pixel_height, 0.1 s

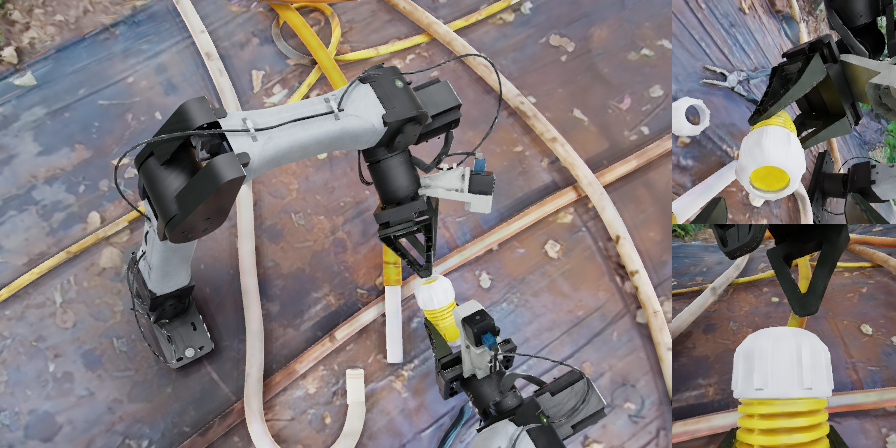R 143 867 127, -41 36 84, 90 5 42, 42. L 115 815 196, 36 45 -82, -21 -82 -54, 65. Camera 1003, 0 96 29, 100 0 0

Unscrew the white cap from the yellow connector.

R442330135495502503458 L426257185482477543499
